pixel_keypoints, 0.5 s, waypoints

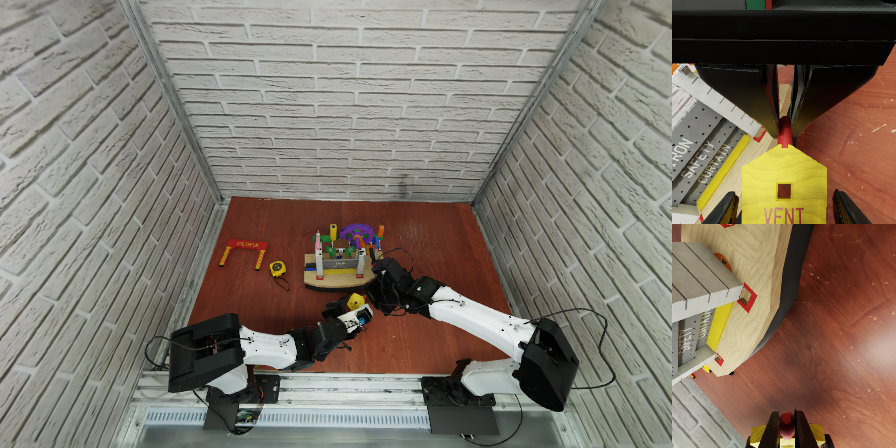R 101 220 836, -41 24 88, 54 84 3, 10. L 52 253 826, 54 -37 76, 55 84 2, 61. Camera 915, 2 -62 -79

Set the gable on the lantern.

R557603494533599497537606498 L470677468505668456499633468
